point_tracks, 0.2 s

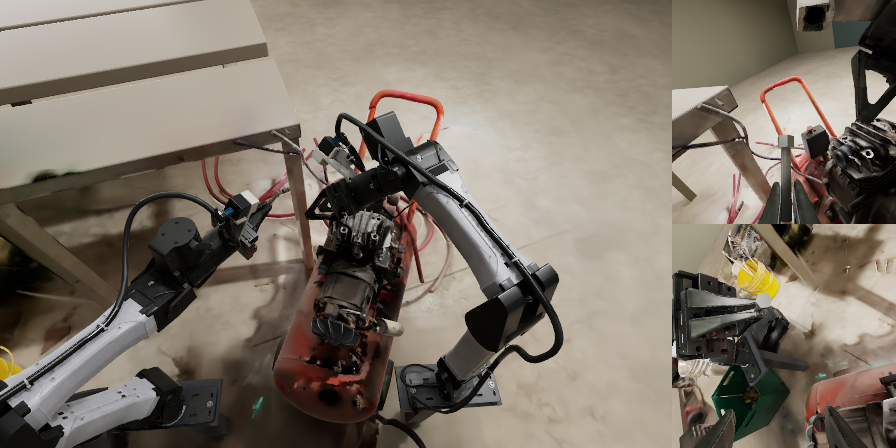R -34 -26 719, -82 34 46, 40 -24 88, 57. L -140 -30 733, 63 -60 50, 73 67 -12, 6. Camera 1363, 0 -56 -83
0: (372.4, 186.4, 0.664)
1: (308.9, 214.7, 0.686)
2: (326.8, 206.5, 0.753)
10: (215.8, 246.9, 0.674)
11: (269.2, 213.0, 0.732)
12: (259.7, 204.0, 0.735)

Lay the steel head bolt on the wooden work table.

0: (375.1, 185.7, 0.653)
1: (312.5, 209.8, 0.695)
2: (336.3, 202.9, 0.757)
10: (204.9, 228.9, 0.666)
11: (254.9, 194.2, 0.733)
12: (247.1, 188.4, 0.736)
